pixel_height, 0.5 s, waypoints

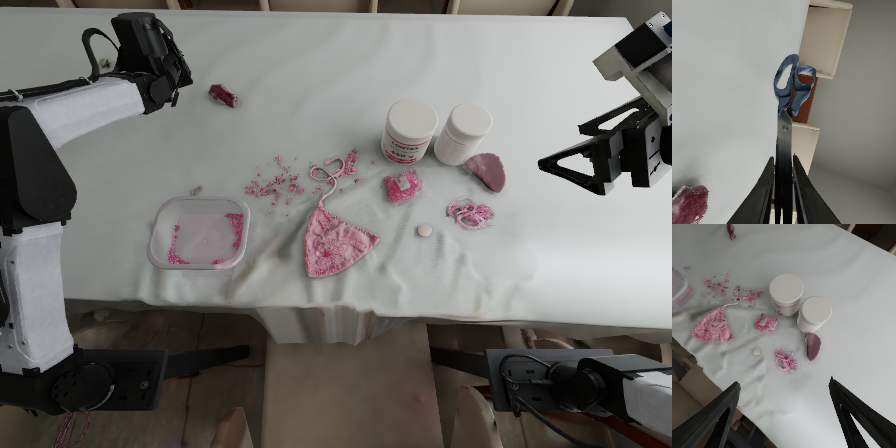R 300 294 225, -38 78 49, 80 1 60, 88. L -395 448 618, -28 36 89, -19 -93 31, 17. Camera 554, -1 93 37, 100 1 0

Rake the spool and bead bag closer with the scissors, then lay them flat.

R572145260500500500501 L129031137509503495483
